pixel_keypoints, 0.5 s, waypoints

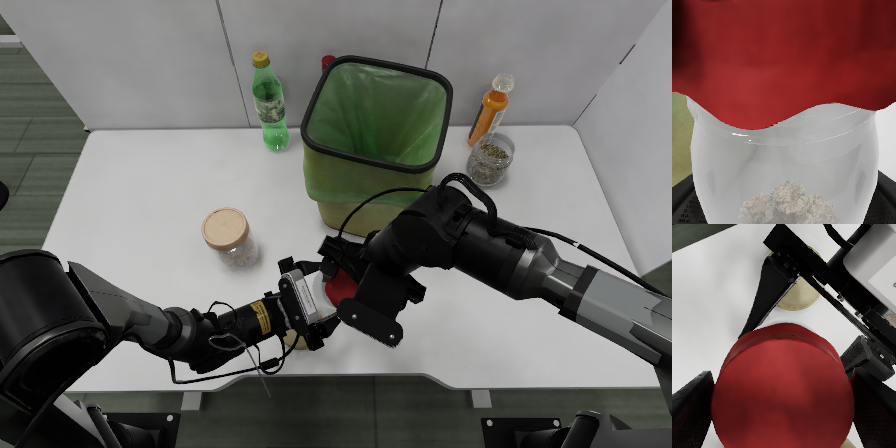R 24 88 558, -32 41 85, -87 -48 -9, 71. L 3 103 642, 82 -26 51, 35 93 -8, 71. Camera 722, -1 -50 -86

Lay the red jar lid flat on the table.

R563545427538603438506578444 L436636500508617502497573497
